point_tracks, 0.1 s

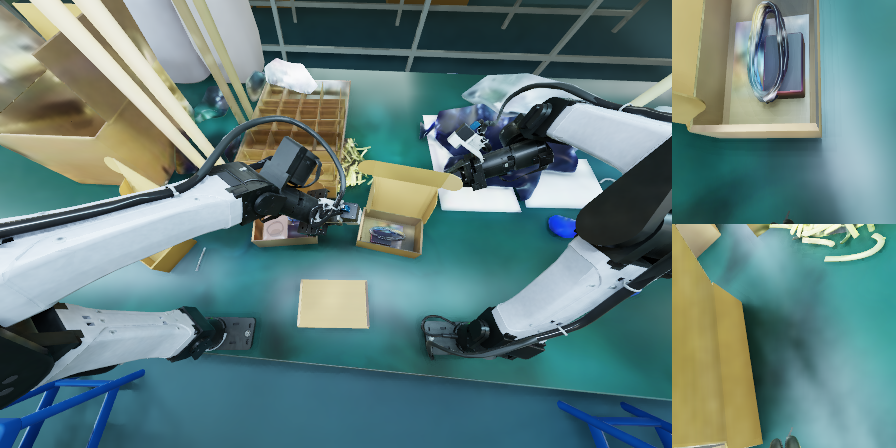R 284 -116 514, -77 21 60, 40 -56 72, 0. L 4 -4 472, 65 28 71, -20 96 -19, 0. Camera 554, -1 -40 -92
0: (498.3, 163.2, 0.442)
1: (441.2, 182.5, 0.507)
2: (441.3, 179.6, 0.521)
10: (299.6, 205.5, 0.388)
11: (336.7, 226.1, 0.471)
12: (338.3, 218.4, 0.474)

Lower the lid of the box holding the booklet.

0: (488.6, 161.2, 0.429)
1: (431.0, 180.7, 0.491)
2: (431.2, 177.9, 0.506)
10: (297.4, 207.5, 0.389)
11: (335.8, 228.5, 0.469)
12: (337.6, 220.8, 0.473)
